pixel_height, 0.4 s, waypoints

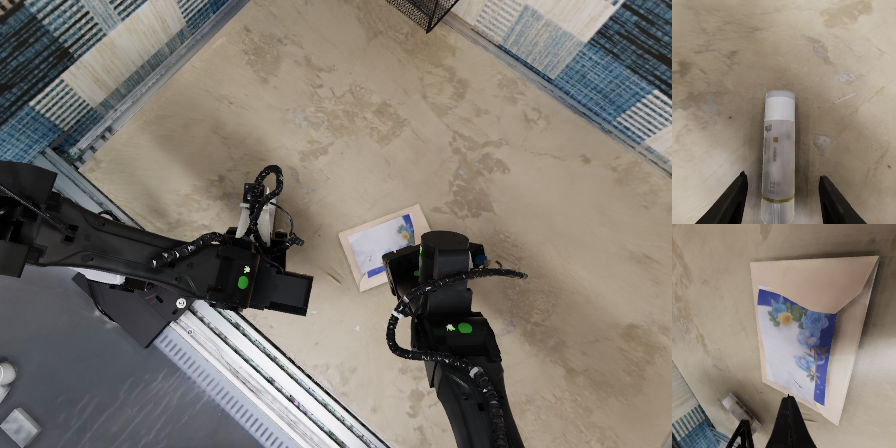R 103 702 99, -19 84 51, 28 54 -79, 0. L -120 736 148, 5 82 57, 100 -1 -8, 51. Camera 771, 1 98 22, 100 -1 0

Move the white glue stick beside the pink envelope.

R396260068 L265231016501501502498
